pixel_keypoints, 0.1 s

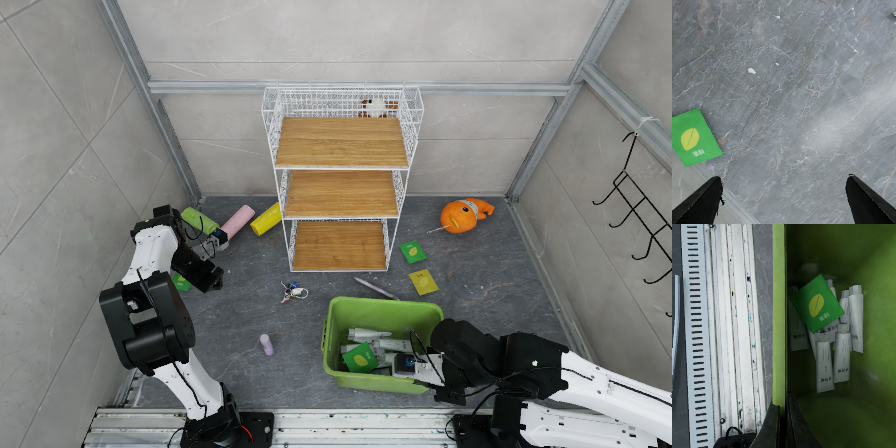R 167 316 679, -50 47 73, 9 -81 58, 3. L -345 143 889, 12 51 85, 82 43 -38, 87. Camera 883, 0 -65 -76

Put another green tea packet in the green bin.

R627718500582737502581724497 L338545530376588529345562524
